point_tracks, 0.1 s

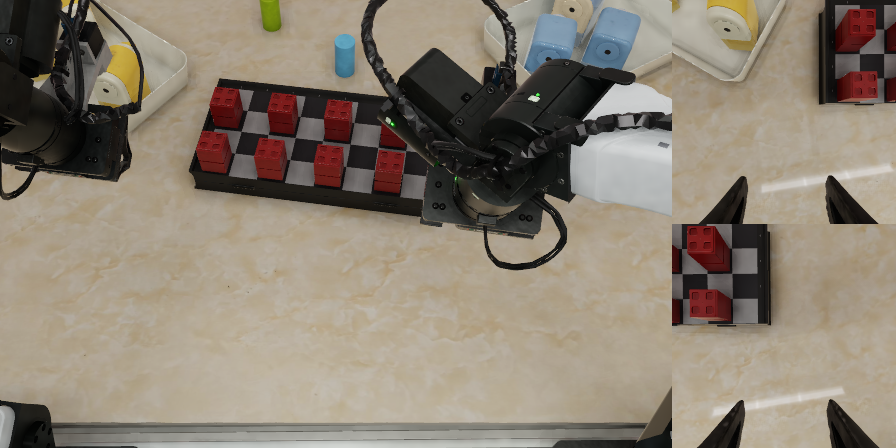R 137 -19 673, 8 11 99, 99 14 -10, 56. L -252 -73 710, 9 11 99, 99 12 -10, 56. Camera 713, -1 -52 -85
0: (490.2, 184.3, 0.554)
1: (435.2, 199.6, 0.676)
2: (511.1, 209.7, 0.669)
10: (38.4, 126.4, 0.591)
11: (132.3, 158.7, 0.706)
12: (63.9, 150.8, 0.713)

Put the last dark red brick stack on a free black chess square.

done
